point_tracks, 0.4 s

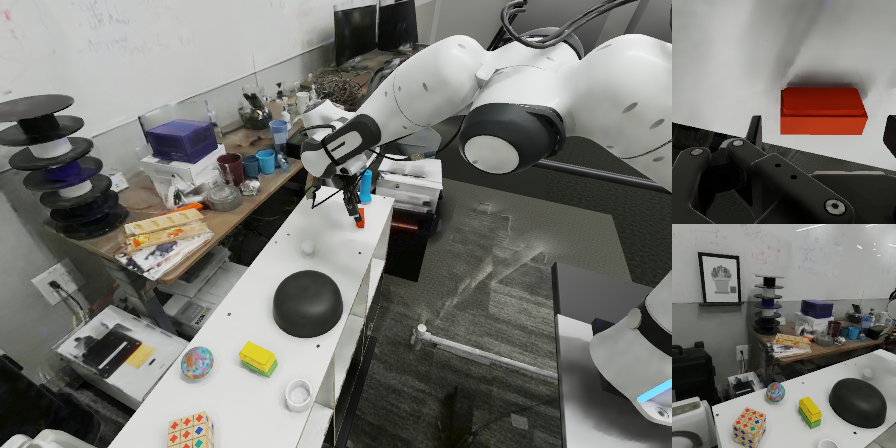R 69 -35 980, 35 73 58, 3 -63 77, 88. Camera 633, 0 -77 -63
0: (345.4, 180.5, 0.910)
1: (359.2, 223.5, 0.938)
2: (358.2, 202.2, 1.022)

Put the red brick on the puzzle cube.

0: (346.5, 187.2, 0.925)
1: (359.0, 229.5, 0.955)
2: (357.8, 208.0, 1.038)
